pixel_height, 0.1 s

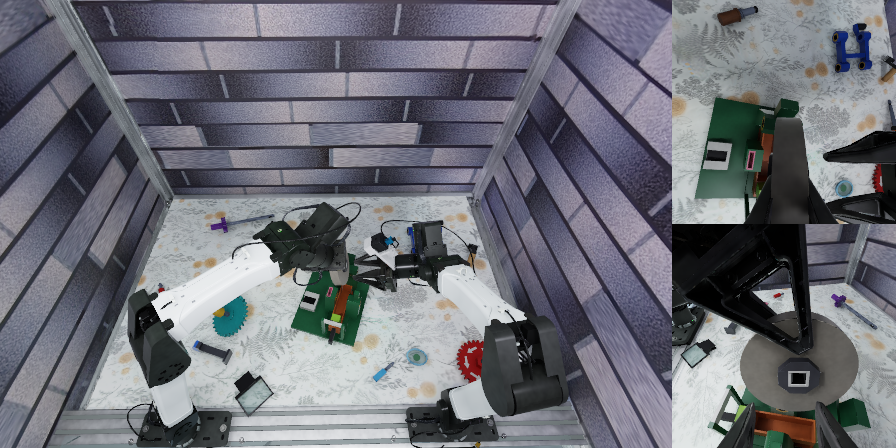R 60 691 417, -94 32 11, 13 3 99, 45. L -1 663 434, 33 83 46, 95 -29 -14, 20. Camera 903, 0 78 63, 100 0 0

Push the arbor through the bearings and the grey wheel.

R364267223501499500499 L334258241501500500480
